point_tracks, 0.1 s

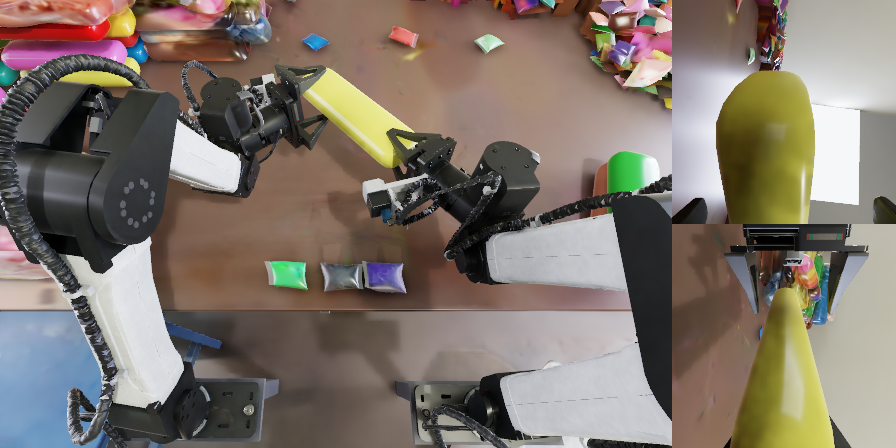R 93 -130 502, -61 -66 44, -7 -51 -85, 33. L -26 -231 560, 78 -56 29, -6 -52 -85, 93. Camera 549, 0 -42 -91
0: (450.6, 188.9, 0.449)
1: (391.8, 155.4, 0.525)
2: (394.8, 131.2, 0.479)
10: (265.4, 127.3, 0.526)
11: (318.1, 66.3, 0.512)
12: (324.3, 121.4, 0.609)

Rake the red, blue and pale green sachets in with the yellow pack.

0: (443.3, 174.5, 0.450)
1: (388.4, 134.8, 0.514)
2: (389.4, 125.3, 0.497)
10: (241.4, 139.8, 0.514)
11: (295.3, 77.9, 0.498)
12: (305.2, 132.0, 0.596)
